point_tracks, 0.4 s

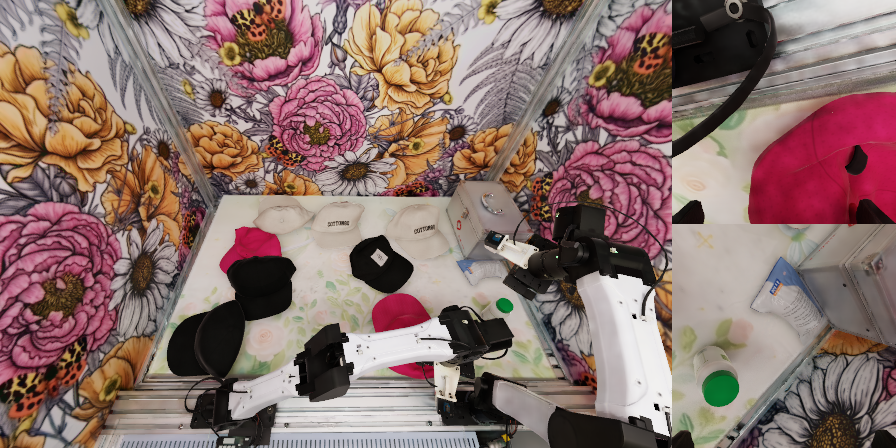R 443 106 622, 15 21 96, 59 -80 8, 92. L 260 341 641, 16 61 78, -95 -11 28, 78. Camera 795, 0 -64 -76
0: (551.8, 264.8, 0.506)
1: (506.8, 287.0, 0.617)
2: (531.4, 249.0, 0.626)
10: (449.4, 350.1, 0.547)
11: (419.7, 356.0, 0.654)
12: (461.9, 366.1, 0.627)

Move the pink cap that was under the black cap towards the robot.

0: (551.7, 264.9, 0.506)
1: (506.7, 287.2, 0.617)
2: (531.4, 248.9, 0.626)
10: (435.0, 335.0, 0.516)
11: (408.9, 345.9, 0.621)
12: (453.1, 348.8, 0.598)
